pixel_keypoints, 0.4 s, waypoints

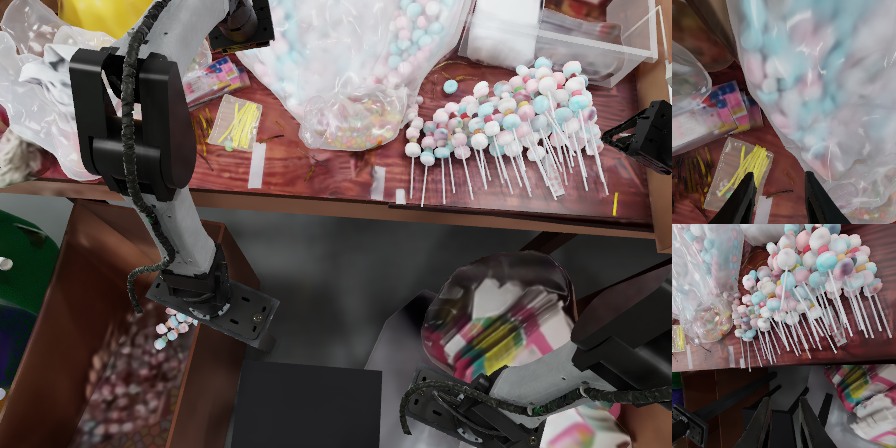R 381 -113 652, -28 -18 94, 88 35 33, 22. L -149 -312 823, 0 -5 100, 99 -17 -1, 36. Camera 814, 0 -34 -94

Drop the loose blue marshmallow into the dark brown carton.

R861378500767365499790386501 L517215539544258525516230533
